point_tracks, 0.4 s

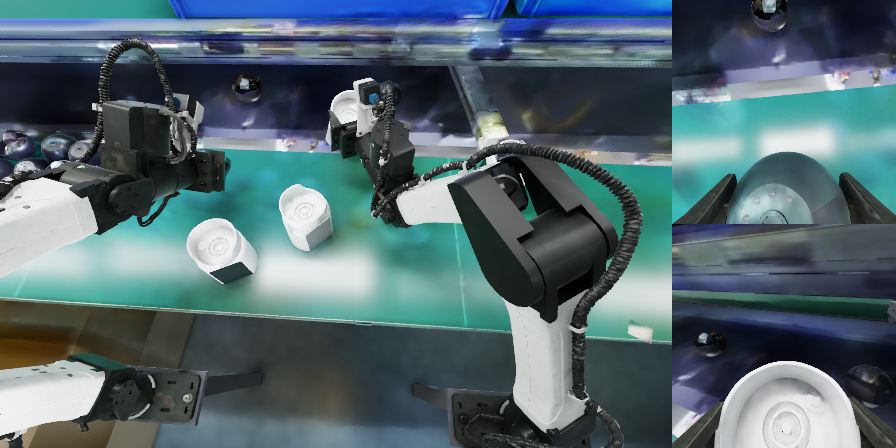R 32 -230 628, -33 -83 46, 94 -30 14, 82. L -242 -117 581, 10 -34 93, 99 15 -5, 72. Camera 601, -3 -42 -91
0: (374.4, 153.4, 0.573)
1: (327.8, 116.7, 0.620)
2: (375.1, 104.4, 0.635)
10: (168.5, 173.8, 0.469)
11: (231.0, 164.9, 0.578)
12: (183.2, 158.1, 0.583)

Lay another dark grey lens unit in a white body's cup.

0: (393.8, 152.8, 0.532)
1: (338.6, 116.7, 0.564)
2: (365.0, 103.5, 0.582)
10: (127.0, 181.0, 0.390)
11: (201.7, 179.8, 0.503)
12: (173.3, 173.8, 0.509)
